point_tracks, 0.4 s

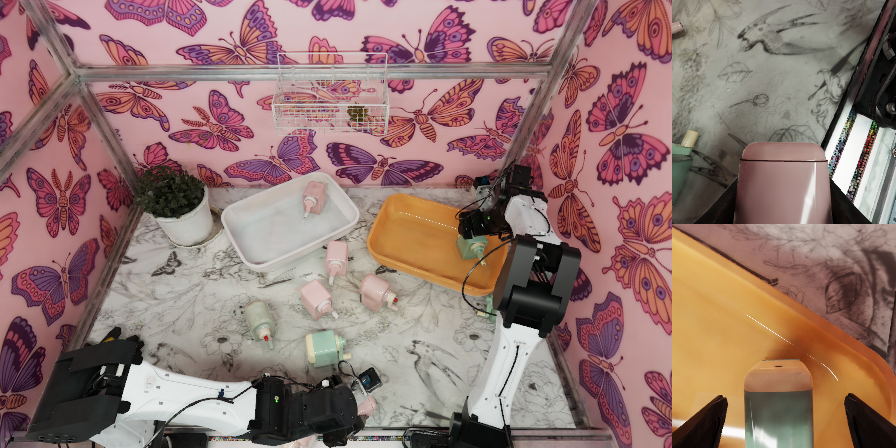R 374 11 1008, -7 22 97, 99 -12 10, 87. L 38 356 748, 59 24 78, 45 70 -55, 56. Camera 879, -1 -64 -77
0: (499.2, 217.3, 0.891)
1: (457.9, 230.6, 1.002)
2: (496.4, 225.7, 1.013)
10: (317.2, 414.0, 0.655)
11: (364.8, 423.9, 0.727)
12: (346.2, 386.7, 0.769)

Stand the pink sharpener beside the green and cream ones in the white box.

0: (518.9, 215.6, 0.827)
1: (471.0, 240.5, 0.921)
2: (505.2, 226.3, 0.953)
10: (292.5, 337.4, 0.632)
11: (340.2, 343.4, 0.715)
12: (330.9, 328.1, 0.735)
